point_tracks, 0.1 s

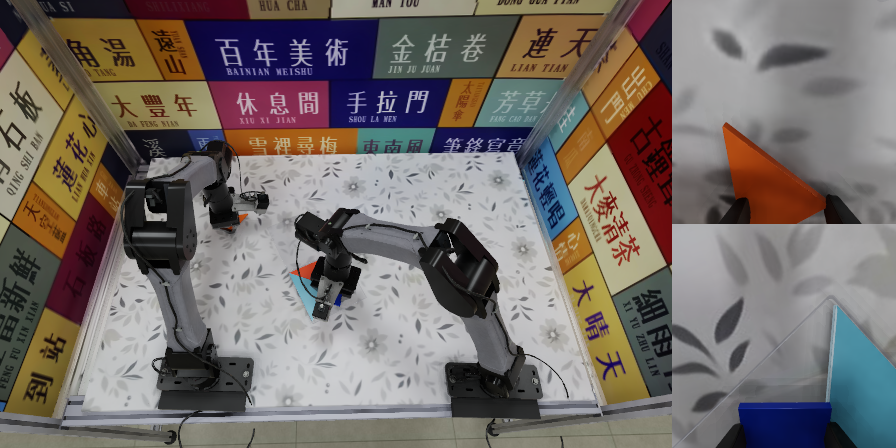R -8 168 924, -9 68 73, -95 -28 14, 47. L -282 -3 1031, -1 50 87, 21 85 -48, 44. Camera 906, 1 -51 -86
0: (337.5, 263.9, 0.837)
1: (346.3, 298.7, 0.919)
2: (319.5, 290.1, 0.929)
10: (218.9, 197.8, 0.927)
11: (231.2, 233.2, 1.016)
12: (229.2, 212.8, 1.047)

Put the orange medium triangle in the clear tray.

0: (337.7, 264.2, 0.837)
1: (345.4, 299.0, 0.919)
2: (321.1, 291.1, 0.928)
10: (219.1, 199.3, 0.929)
11: (231.3, 234.5, 1.017)
12: (229.5, 214.6, 1.048)
